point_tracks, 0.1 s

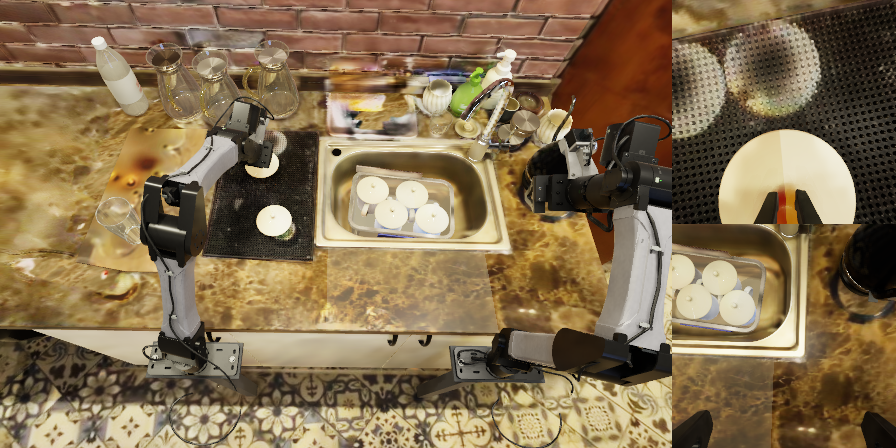R 430 -56 782, -1 -2 100, 100 0 2, 92. L -207 -186 1086, 9 -4 100, 98 20 -8, 12. Camera 964, 2 -46 -89
0: (593.4, 192.1, 0.662)
1: (524.9, 195.5, 0.781)
2: (581.0, 195.7, 0.782)
10: (247.0, 150.3, 0.967)
11: (266.2, 157.6, 1.085)
12: (255.0, 155.4, 1.087)

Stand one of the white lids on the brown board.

0: (593.4, 192.1, 0.662)
1: (524.9, 195.4, 0.781)
2: (581.0, 195.7, 0.782)
10: (246.5, 150.9, 0.968)
11: (263.5, 158.0, 1.087)
12: (256.5, 156.7, 1.089)
